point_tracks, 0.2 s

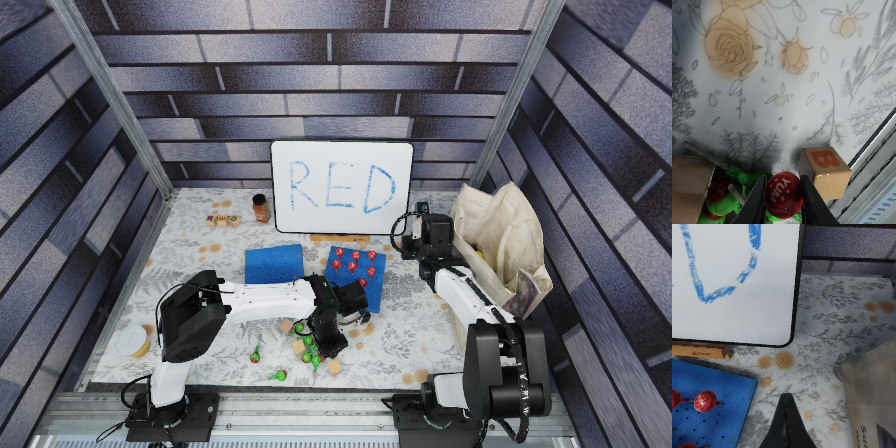R 213 37 887, -3 -24 97, 100 -4 2, 0. L -13 322 819, 10 75 66, 45 55 -70, 25. Camera 873, 0 -64 -77
0: (426.3, 251.4, 0.770)
1: (409.4, 237.4, 0.887)
2: (416.6, 237.1, 0.887)
10: (325.2, 324.8, 0.740)
11: (334.7, 357.7, 0.803)
12: (327.0, 343.2, 0.834)

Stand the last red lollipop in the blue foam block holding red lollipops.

10: (326.0, 325.3, 0.727)
11: (340.5, 348.5, 0.807)
12: (337.0, 341.8, 0.820)
